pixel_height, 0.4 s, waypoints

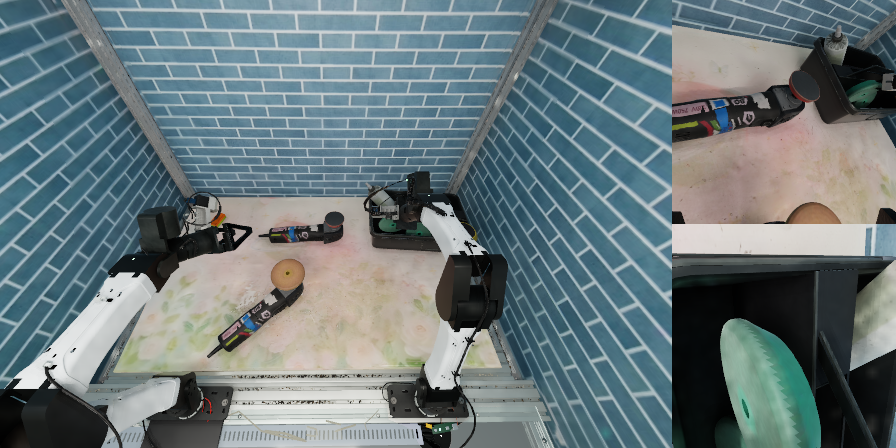R 224 637 567, -9 82 56, 4 -56 83, 12. L -257 533 413, 62 41 67, 75 -56 -35, 88. Camera 798, 1 77 64, 100 -1 0

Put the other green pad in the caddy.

R395223124491503496488 L235232277496484491505
